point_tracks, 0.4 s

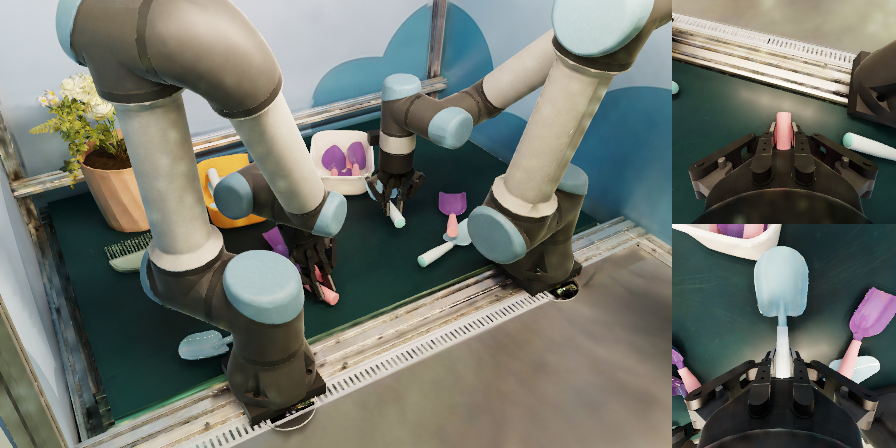R 129 -40 1332, 1 80 60, 98 -13 16, 21. L -26 125 1175, 36 90 23, -69 42 -59, 22. Camera 830, 0 -80 -59
0: (396.3, 160.2, 1.260)
1: (384.6, 207.3, 1.329)
2: (402.1, 205.2, 1.335)
10: (300.8, 232.5, 1.147)
11: (315.6, 292.1, 1.163)
12: (330.5, 281.8, 1.188)

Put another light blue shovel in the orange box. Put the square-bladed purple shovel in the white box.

0: (343.1, 135.8, 1.256)
1: (338.4, 184.0, 1.326)
2: (347.1, 182.8, 1.330)
10: (300.8, 232.6, 1.147)
11: (319.5, 289.4, 1.169)
12: (326.7, 284.5, 1.181)
